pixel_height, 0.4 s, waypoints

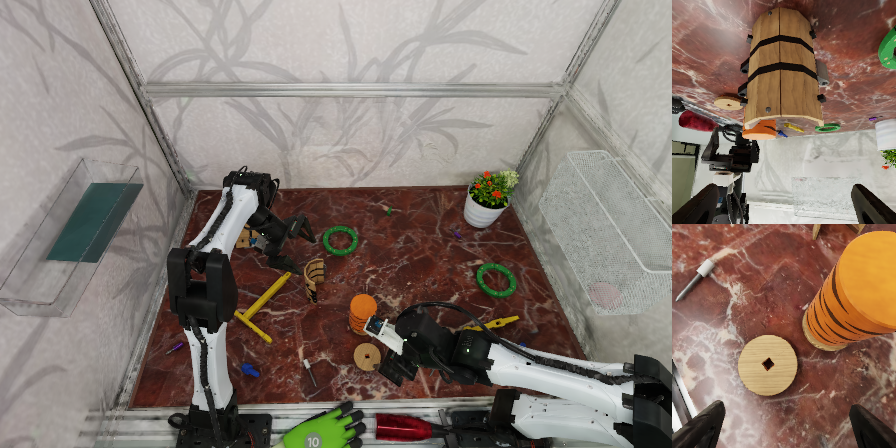R 122 805 280, -49 81 33, 47 -8 88, 88. L -74 707 474, 66 73 -20, 31 -2 95, 92. Camera 885, 0 78 63, 100 -1 0

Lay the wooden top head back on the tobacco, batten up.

R382353069493482492501 L304257172497500500501
